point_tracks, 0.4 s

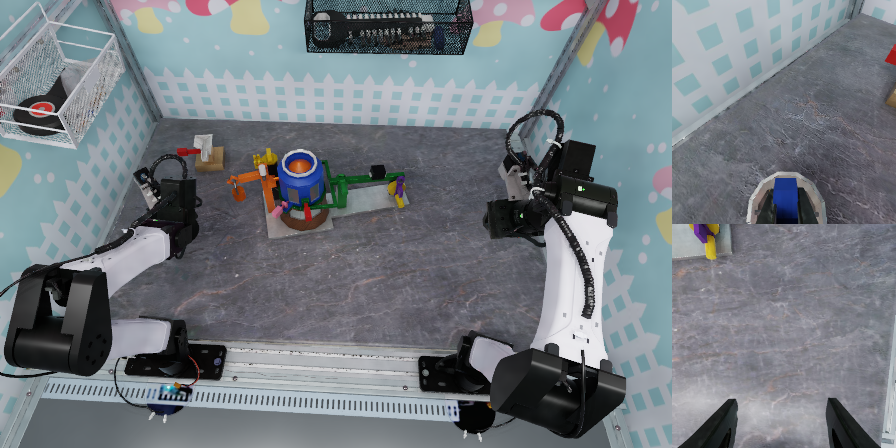R 319 -5 748, -6 8 100, 100 -8 6, 54. L -407 -34 896, -59 -24 77, 74 -54 40, 12. Camera 845, 1 -56 -83
0: (536.2, 214.9, 0.628)
1: (482.2, 222.7, 0.746)
2: (519.3, 219.9, 0.750)
10: (174.5, 221.2, 0.803)
11: (166.9, 205.7, 0.902)
12: (154.3, 212.9, 0.890)

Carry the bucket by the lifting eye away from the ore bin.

0: (536.2, 215.0, 0.628)
1: (481.9, 222.8, 0.746)
2: (519.5, 219.8, 0.750)
10: (176.2, 222.5, 0.811)
11: (166.4, 207.6, 0.908)
12: (158.6, 212.2, 0.900)
